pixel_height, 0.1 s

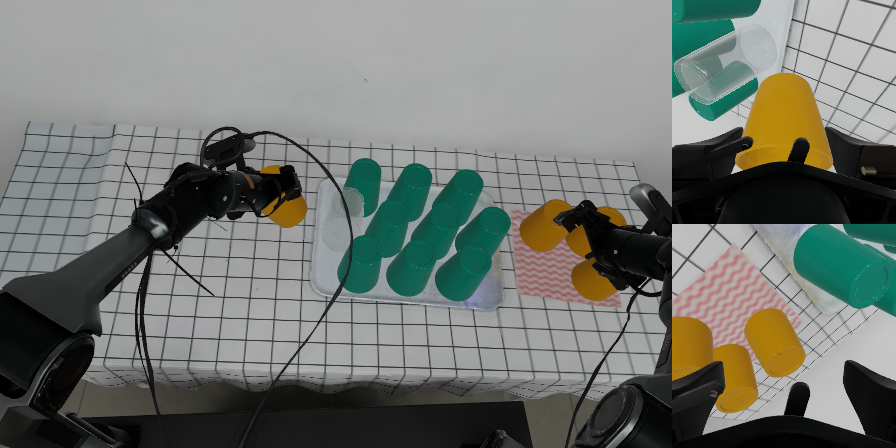R 462 659 320, -1 85 53, -70 -39 60, 99. L -56 686 404, 34 81 47, -88 45 -13, 81. Camera 838, 7 89 45, 100 -8 0

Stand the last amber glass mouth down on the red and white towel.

R564234198505499514501 L274191177497496485459
